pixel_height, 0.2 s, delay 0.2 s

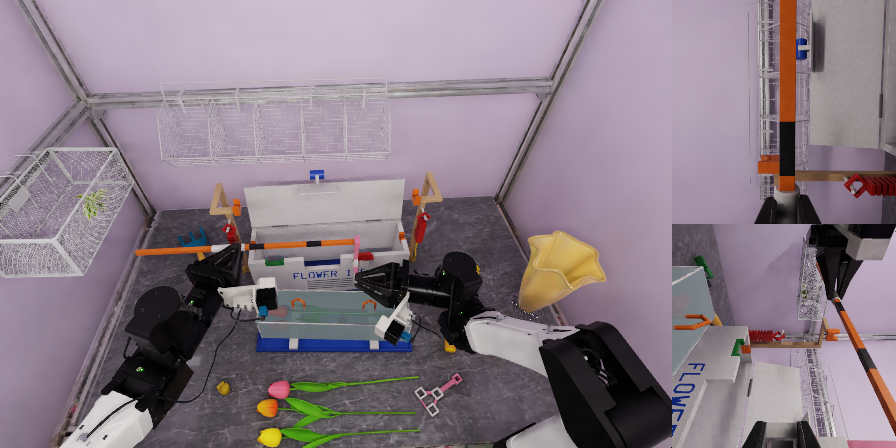R 45 587 374, -98 0 18, 0 -100 -1, 20. L -187 500 381, 30 0 96, 0 100 0, 14. Camera 809, -1 74 67, 100 1 0

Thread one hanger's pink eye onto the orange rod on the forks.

R355280223500501500480 L236252309500500500486
